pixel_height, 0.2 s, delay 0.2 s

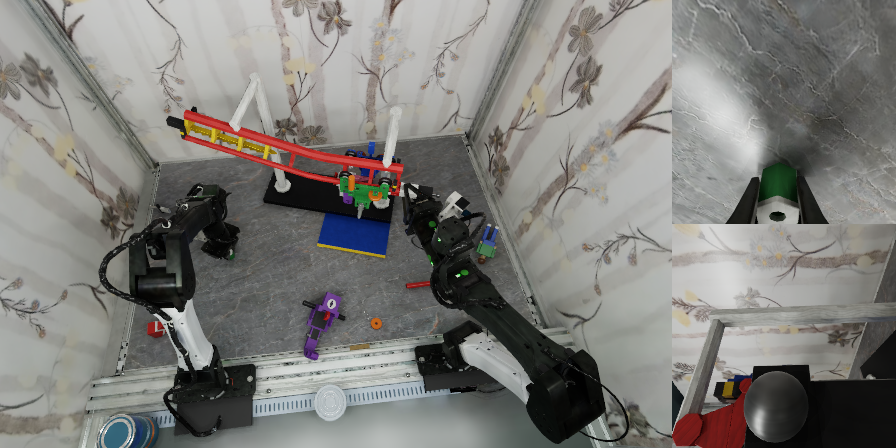R 154 668 478, -30 0 95, -3 100 0, 19. L -340 940 454, 0 100 -1, 41 1 91, 25. Camera 961, -2 86 51, 100 2 0

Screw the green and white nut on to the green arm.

R408191292500500500485 L227249047500500500485
